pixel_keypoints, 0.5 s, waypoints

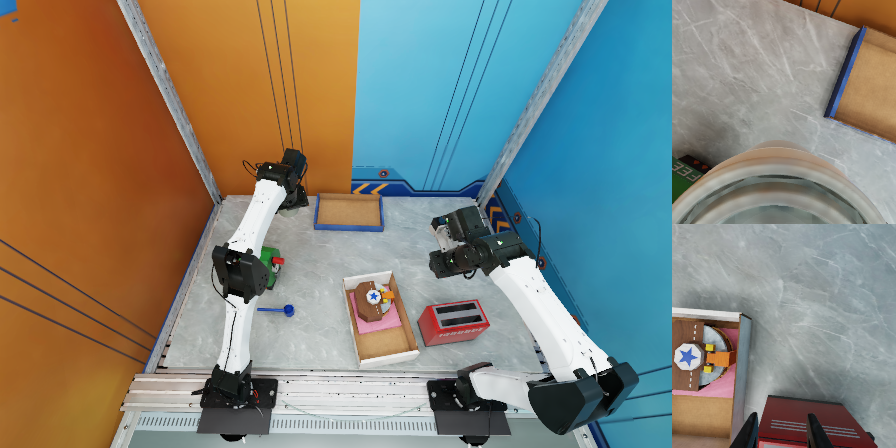R 275 111 747, -10 26 96, 97 -19 15, 31. L -158 -60 909, -14 22 97, 95 -26 19, 74. Camera 882, 0 -64 -77

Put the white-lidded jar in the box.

R624552500591565499611558501 L503523379506533390489539398
